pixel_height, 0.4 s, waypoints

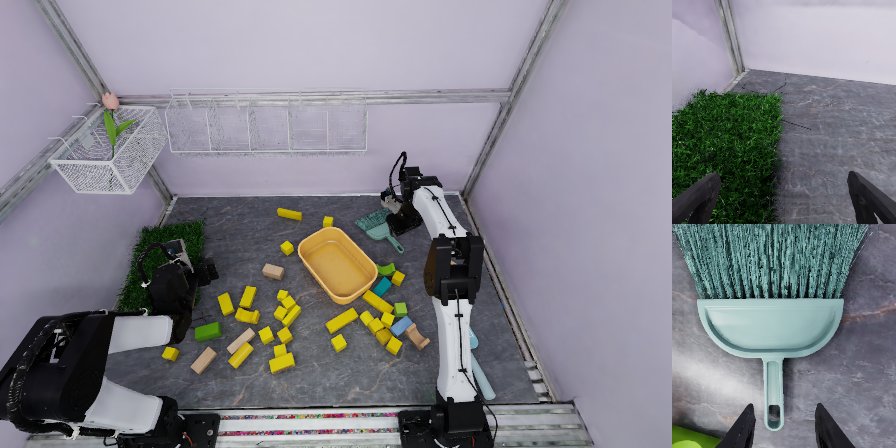R 198 735 580, -9 98 19, 88 -1 48, 42. L -412 689 445, -25 30 92, 97 1 26, 92. Camera 790, 0 77 64, 100 1 0

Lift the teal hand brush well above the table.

R396233051496498501499
